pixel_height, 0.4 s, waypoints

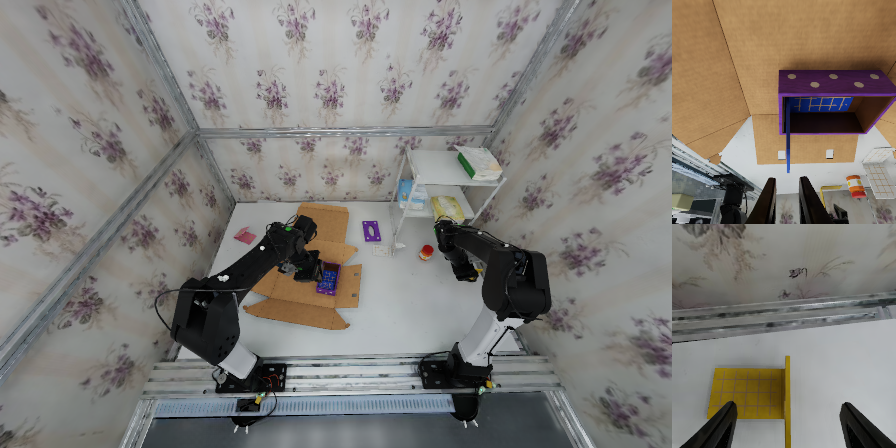R 503 712 373, 70 71 -11, -12 -4 -99, 75. L -54 663 319, 39 92 -5, 18 -3 98, 17. Camera 788, 0 77 64, 100 -1 0

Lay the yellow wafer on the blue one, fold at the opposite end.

R470270076500499500488 L314273135506513510509
